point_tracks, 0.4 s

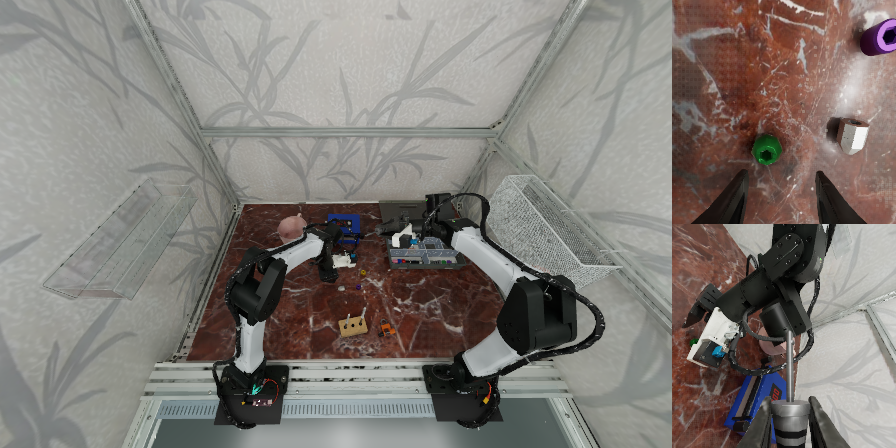R 141 21 683, -96 8 28, -16 -94 -29, 24. L -19 200 830, 19 64 74, 22 71 -67, 47. Camera 798, -1 -63 -77
0: (420.0, 227.9, 0.649)
1: (380.7, 236.9, 0.689)
2: (379.3, 224.1, 0.677)
10: (323.9, 259.6, 0.741)
11: (333.0, 283.1, 0.808)
12: (329.5, 268.2, 0.853)

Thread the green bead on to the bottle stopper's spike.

0: (420.0, 227.9, 0.649)
1: (380.3, 233.5, 0.686)
2: (379.7, 227.6, 0.680)
10: (325.3, 258.9, 0.745)
11: (335.9, 280.3, 0.818)
12: (332.1, 265.0, 0.860)
